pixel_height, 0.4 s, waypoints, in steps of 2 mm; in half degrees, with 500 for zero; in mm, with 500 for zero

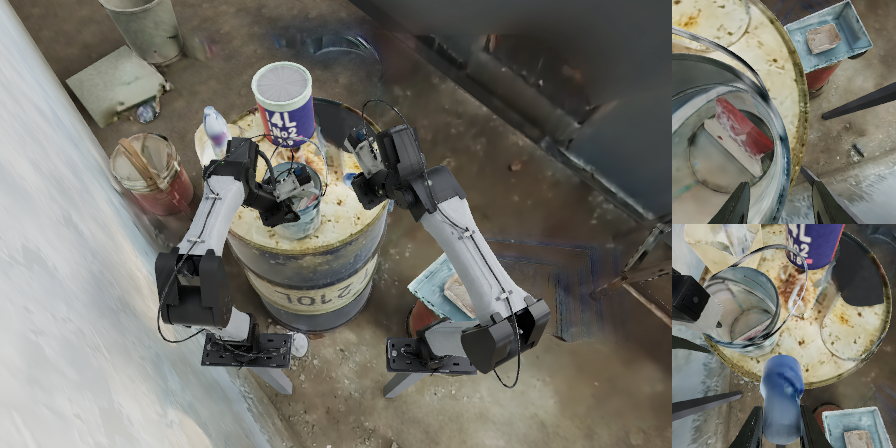R 49 700 475, -42 73 53, 80 2 60, 25. L -107 825 478, 55 82 16, 38 -7 -92, 43. Camera 1861, 0 88 47, 100 0 0

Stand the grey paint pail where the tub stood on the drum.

R342174580500512500475 L277197554511494498501
